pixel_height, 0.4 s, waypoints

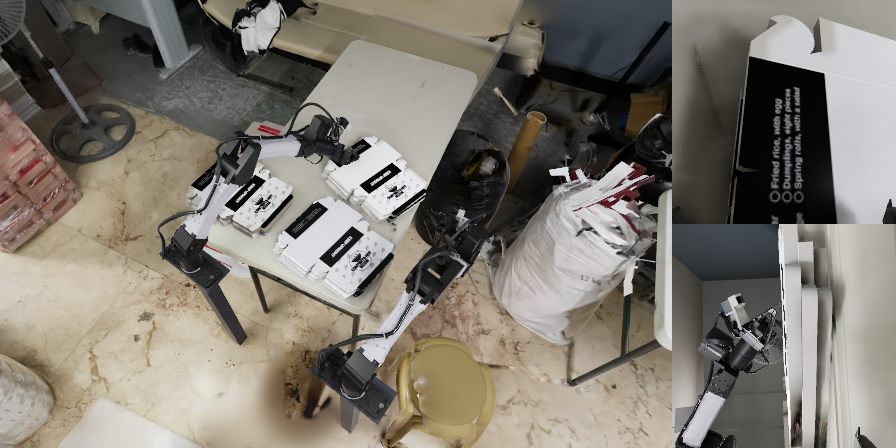R 297 1147 784, -58 4 81, 0 100 -5, 51. L 34 1138 1064, 71 61 35, 62 -32 -72, 92. Camera 1178, -1 83 55, 100 1 0

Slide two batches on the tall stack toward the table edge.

R426216032500499500499 L349153044501500499500
